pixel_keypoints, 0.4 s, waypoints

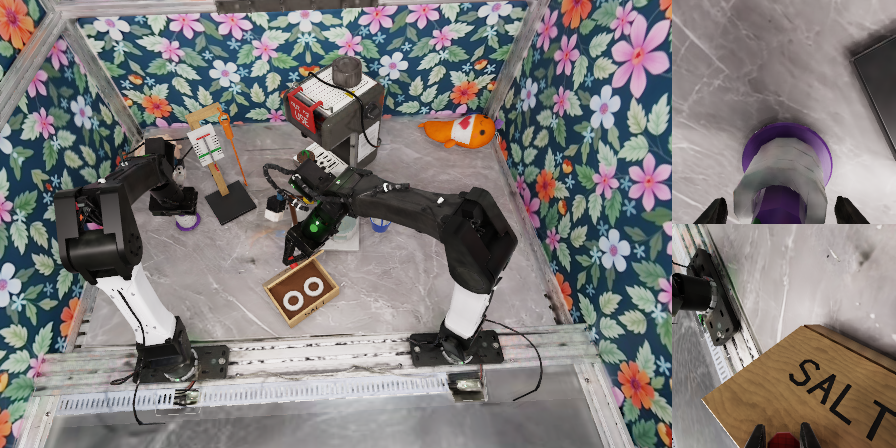R -99 74 806, -58 66 48, 39 -29 87, 16. L -411 -33 991, -10 34 93, 99 -1 11, 58. Camera 875, -1 -53 -85

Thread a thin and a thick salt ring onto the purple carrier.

R497523492458569508462560492 L317436424351461435323460440
